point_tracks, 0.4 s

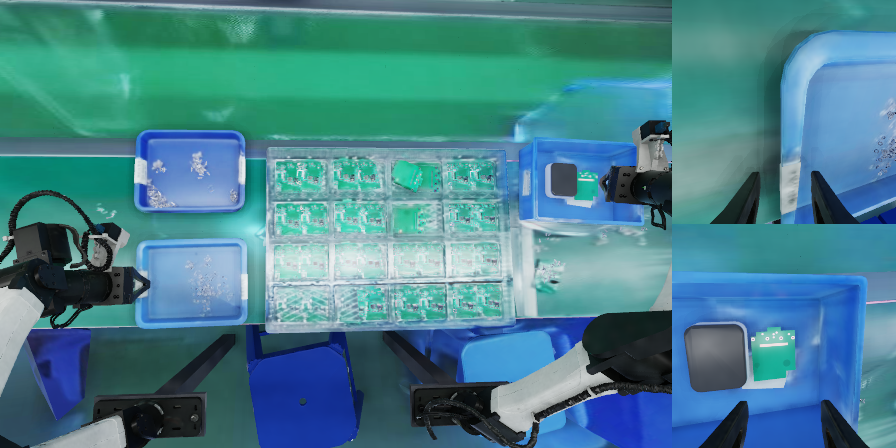R 566 -83 763, 14 -19 97, 99 6 -13, 51. L -397 121 759, 25 12 96, 97 -7 -24, 36. Camera 816, 7 -10 -99
0: (660.2, 188.1, 0.647)
1: (599.7, 181.7, 0.768)
2: (638.2, 183.2, 0.759)
10: (83.1, 287.1, 0.643)
11: (148.5, 284.2, 0.752)
12: (124.5, 285.0, 0.766)

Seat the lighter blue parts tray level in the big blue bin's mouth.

0: (670.2, 188.0, 0.617)
1: (607.1, 179.2, 0.738)
2: (647.9, 181.2, 0.728)
10: (83.1, 287.2, 0.643)
11: (148.4, 284.3, 0.752)
12: (124.6, 285.1, 0.765)
